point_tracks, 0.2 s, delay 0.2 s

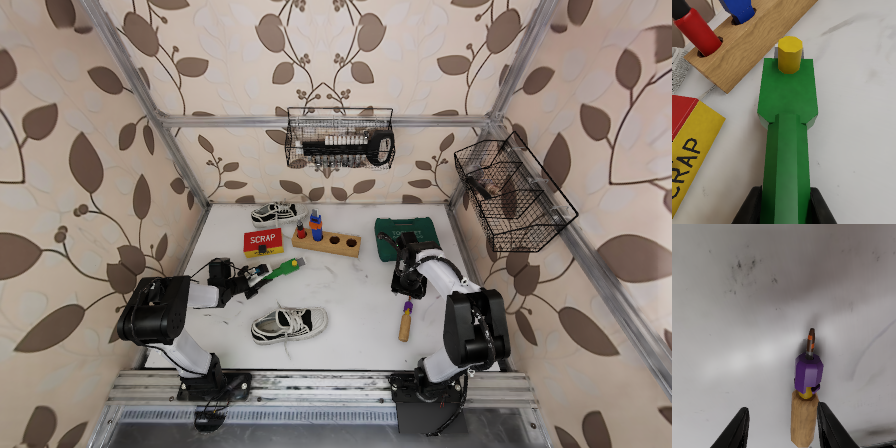R 226 231 880, 2 64 77, 95 22 -21, 46. L -249 192 971, 65 -9 76, 45 85 -29, 28. Camera 912, -1 -63 -77
0: (411.6, 276.3, 0.787)
1: (394.4, 291.3, 0.887)
2: (414.7, 296.8, 0.873)
10: (236.8, 285.5, 0.880)
11: (270.0, 282.8, 0.964)
12: (265.0, 270.9, 0.978)

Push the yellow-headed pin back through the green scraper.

0: (421.3, 280.7, 0.773)
1: (402.3, 295.0, 0.873)
2: (423.1, 301.0, 0.860)
10: (220.6, 285.8, 0.872)
11: (254.5, 281.9, 0.957)
12: (252.3, 277.6, 0.967)
